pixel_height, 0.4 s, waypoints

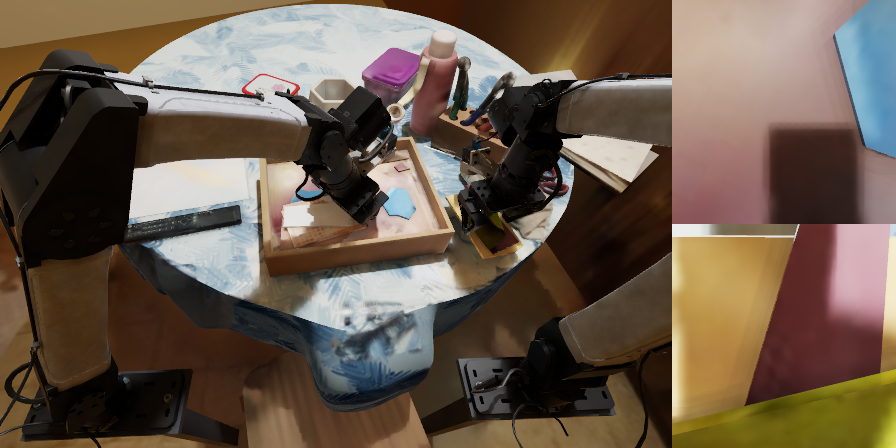R 282 491 359, 0 100 0, 96 0 28, 80. L 46 489 405, 29 91 30, 68 3 -73, 85. Camera 547, 1 81 58, 100 -2 0

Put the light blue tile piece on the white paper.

R487222055500500500459 L355204057496499501484
